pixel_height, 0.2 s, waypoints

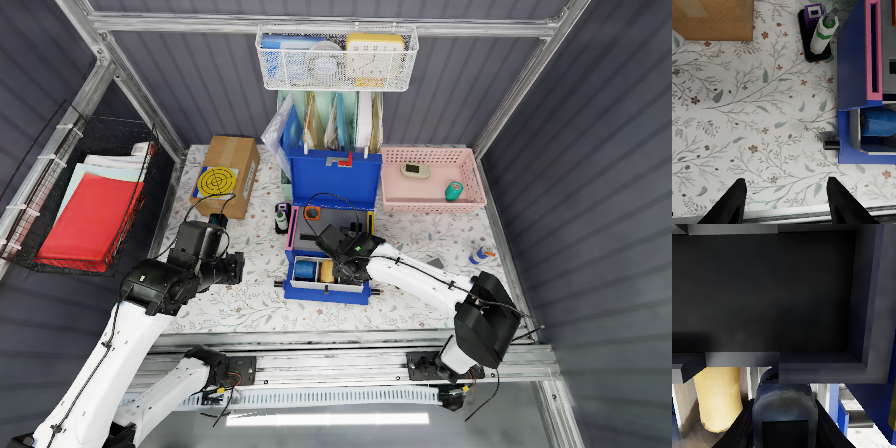R 52 769 256, 1 97 25, 99 2 -10, 36. L -248 646 229, 3 88 48, 100 0 -6, 59. Camera 850, 1 89 46, 100 -1 0

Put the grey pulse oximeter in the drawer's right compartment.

R350270064500499500494 L230262204500500500499
